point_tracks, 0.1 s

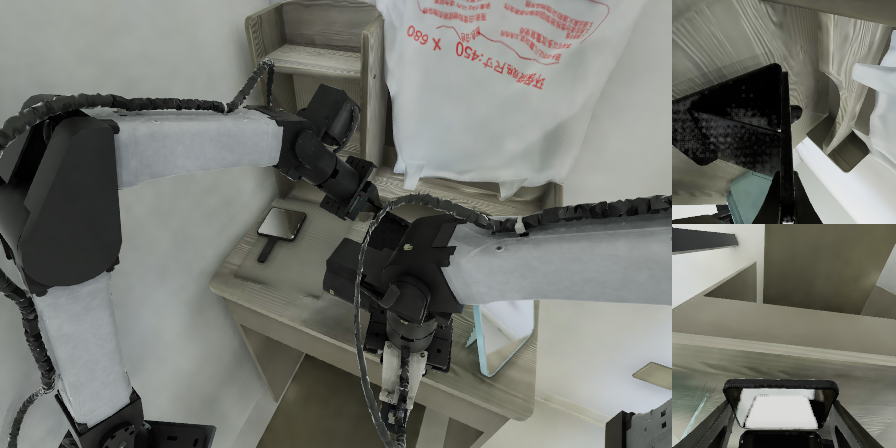R 103 187 507, 11 59 80, -95 -18 26, 67. L 71 -28 614, 64 39 66, 51 -86 0, 7. Camera 555, -4 -71 -71
0: (411.0, 321.5, 0.412)
1: (436.4, 359.6, 0.496)
2: (376.9, 343.5, 0.519)
10: (332.0, 175.6, 0.535)
11: (379.9, 201.5, 0.614)
12: (372.2, 214.4, 0.614)

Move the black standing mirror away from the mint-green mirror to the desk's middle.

0: (412.4, 318.2, 0.405)
1: (421.9, 351.9, 0.497)
2: (390.2, 342.9, 0.508)
10: (301.3, 173.9, 0.550)
11: (354.1, 213.9, 0.606)
12: (346.0, 221.8, 0.609)
